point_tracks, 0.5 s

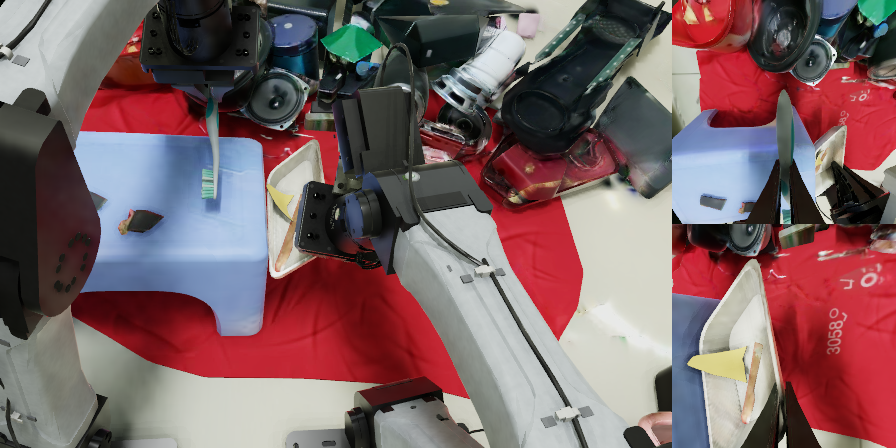R -11 8 696, -31 9 95, 94 19 29, 8. L -124 -135 651, -5 37 93, 100 0 5, 10. Camera 711, 13 -50 -85
0: (365.3, 220.7, 0.583)
1: (314.0, 229.0, 0.692)
2: (338.2, 233.7, 0.700)
10: (194.8, 10.2, 0.540)
11: (228.0, 90.6, 0.652)
12: (198.3, 90.1, 0.651)

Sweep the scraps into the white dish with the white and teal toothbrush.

0: (365.3, 220.8, 0.583)
1: (317.4, 229.6, 0.693)
2: (334.9, 233.0, 0.699)
10: (115.5, 31.9, 0.529)
11: (162.6, 111.9, 0.640)
12: (143.6, 107.4, 0.642)
